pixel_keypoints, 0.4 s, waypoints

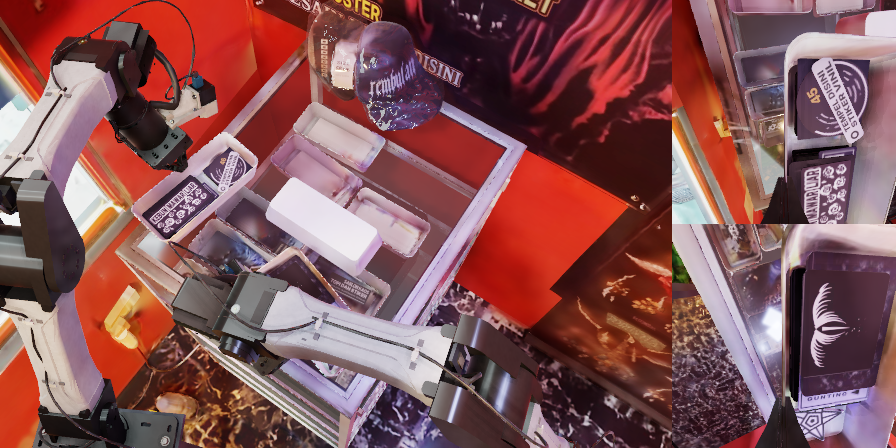R -64 153 850, 12 18 98, 75 -66 3, 2. L -242 -92 933, 26 42 87, 70 53 -47, 1. Camera 938, 0 -41 -91

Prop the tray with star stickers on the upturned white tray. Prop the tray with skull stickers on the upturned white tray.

R433651473444657478454644478 L304349503349418504343410501
